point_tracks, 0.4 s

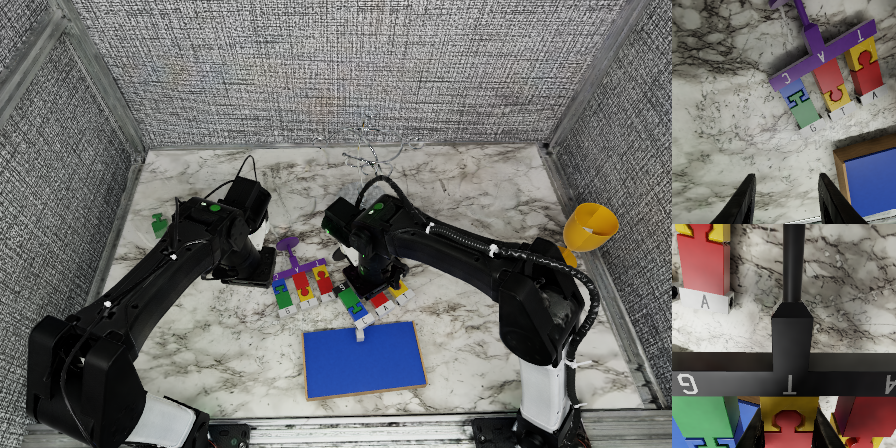R 73 132 825, 4 55 83, 85 -45 26, 30. L -151 105 786, 9 45 89, 99 7 -14, 42. Camera 844, 0 -57 -82
0: (375.0, 261.4, 0.725)
1: (362.1, 296.2, 0.819)
2: (382.7, 283.9, 0.832)
10: (238.2, 255.0, 0.680)
11: (273.0, 280.6, 0.782)
12: (241.7, 277.5, 0.791)

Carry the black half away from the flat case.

0: (414.9, 239.2, 0.740)
1: (401.6, 264.9, 0.846)
2: (411.4, 266.4, 0.844)
10: (311.0, 272.2, 0.673)
11: (334.1, 299.8, 0.773)
12: (301.0, 302.1, 0.774)
